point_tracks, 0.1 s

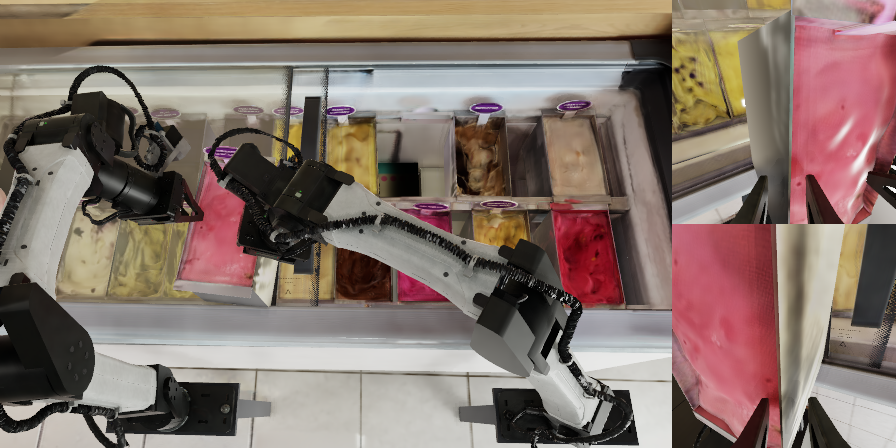R -113 37 767, -38 32 87, 92 25 32, 28. L -229 -14 785, 47 31 83, 88 -6 -47, 27. Camera 891, -5 -35 -94
0: (285.1, 222.8, 0.663)
1: (246.4, 244.4, 0.759)
2: (276.8, 251.6, 0.774)
10: (127.3, 186.7, 0.686)
11: (200.9, 214.1, 0.774)
12: (178.6, 216.1, 0.796)

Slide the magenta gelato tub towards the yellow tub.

0: (285.4, 200.4, 0.627)
1: (246.6, 212.8, 0.729)
2: (279.0, 220.8, 0.745)
10: (126.3, 187.0, 0.681)
11: (201.2, 215.0, 0.768)
12: (178.7, 217.3, 0.791)
